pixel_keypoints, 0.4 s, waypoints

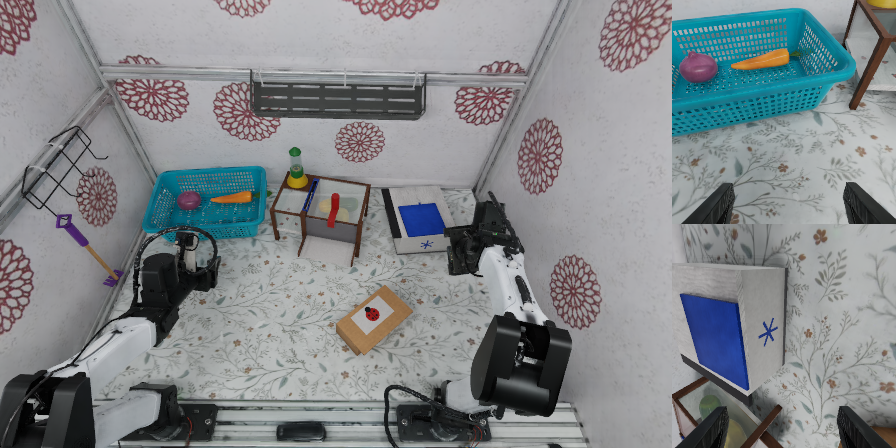R 296 69 886, -8 9 99, 10 99 -8, 69. L -340 90 881, 12 -41 90, 99 12 -7, 69. Camera 881, 2 -64 -77

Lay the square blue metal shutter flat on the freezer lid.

done
